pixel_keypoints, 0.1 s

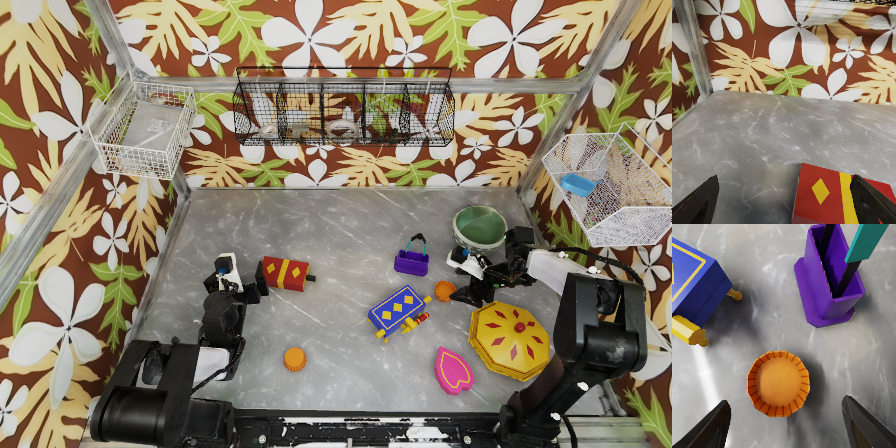R 316 158 931, -59 30 75, 39 -70 59, 77. L -234 107 880, -4 -68 73, 100 -8 -2, 92. Camera 888, 0 -63 -78

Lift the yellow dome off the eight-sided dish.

R667596425617629440632584444 L398627500
